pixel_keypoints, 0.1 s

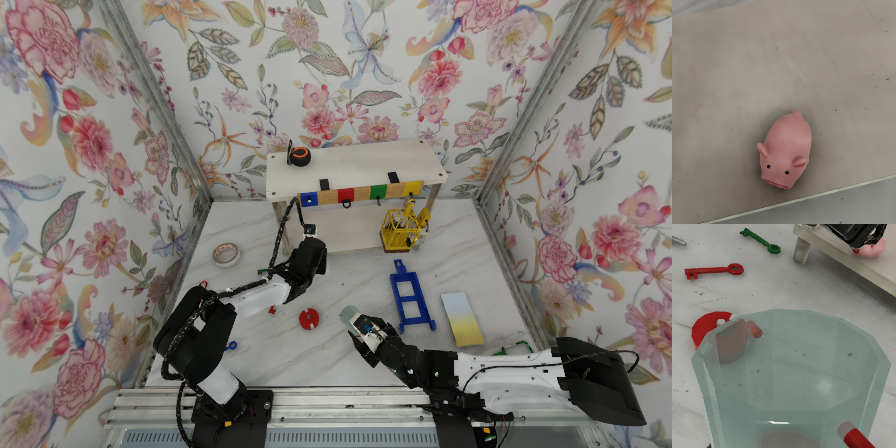R 60 268 753, -59 -29 76, 68 -68 27, 52. L -73 91 911, 9 -25 96, 99 7 -7, 57. Camera 878, -1 -64 -77

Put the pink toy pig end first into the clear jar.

R556695500518659508526645493 L472559530492539524466535526
